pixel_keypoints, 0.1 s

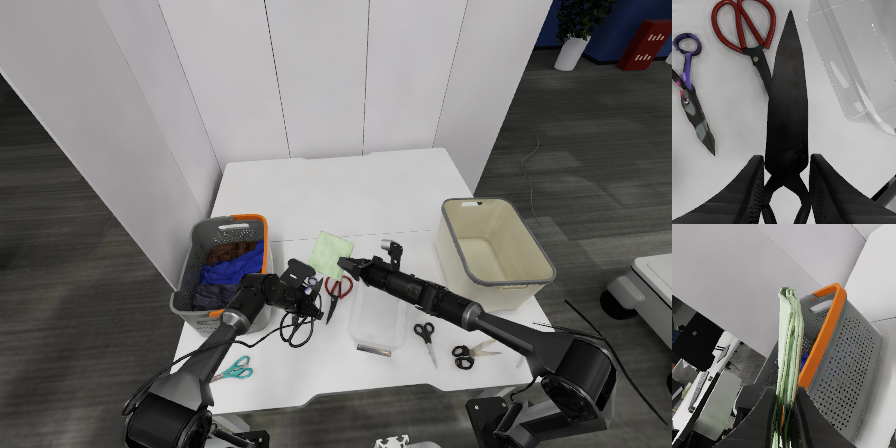R 23 94 740, -82 -28 49, 45 21 87, 7. L -77 212 789, 34 38 86, 81 34 -47, 26. Camera 936, -3 -69 -73

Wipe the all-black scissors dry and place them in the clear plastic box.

R551592499506563503509564495 L448605484475618495469612480
